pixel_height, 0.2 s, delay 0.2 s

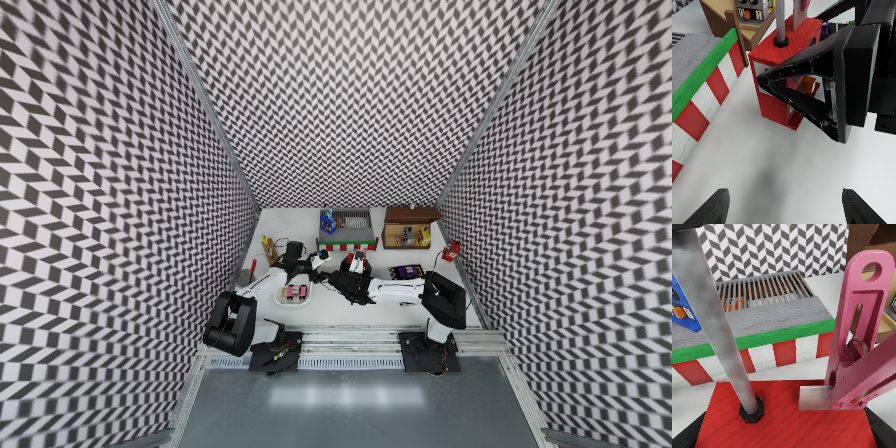R 84 756 404, 17 32 93, 98 4 -19, 80. L -42 768 378, 83 50 23, 26 0 -97, 70. Camera 896, -1 77 63, 100 1 0

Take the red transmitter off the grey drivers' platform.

R358269091501501494459 L328268128500500500499
